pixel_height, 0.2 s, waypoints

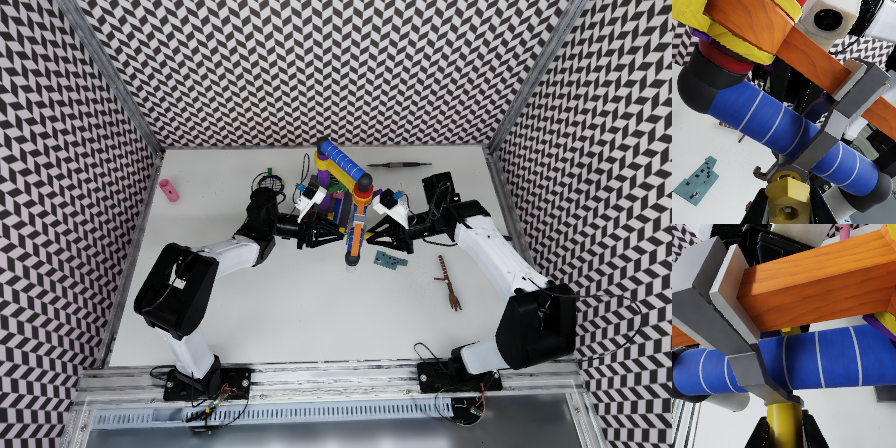R 99 732 381, -89 45 -1, 11 26 96, 20. L 21 732 390, 99 2 -15, -11 -57 -82, 24. Camera 943, 2 87 49, 100 -2 0

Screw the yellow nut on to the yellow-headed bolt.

R372237212500500500480 L338233211567500491476
